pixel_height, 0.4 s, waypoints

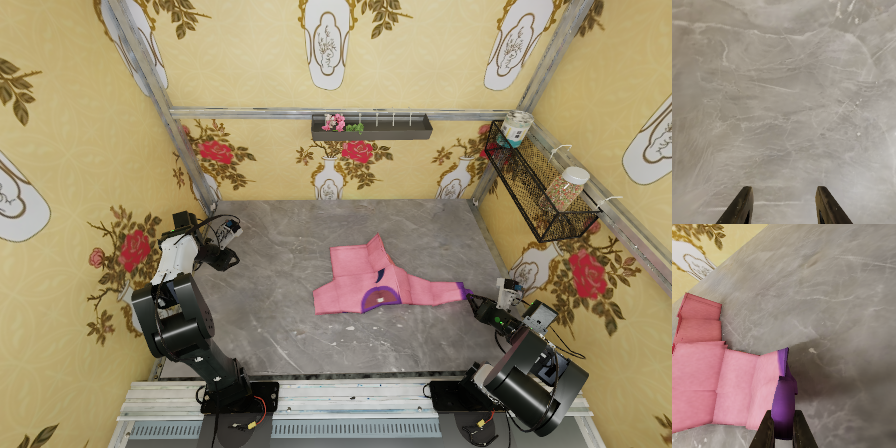R 422 806 376, -34 44 83, 82 58 2, 11. L -341 752 490, 27 87 41, 84 0 -55, 40. Camera 877, 0 77 64, 100 0 0

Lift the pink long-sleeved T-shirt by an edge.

R475299063495506492489 L232258125500500500501
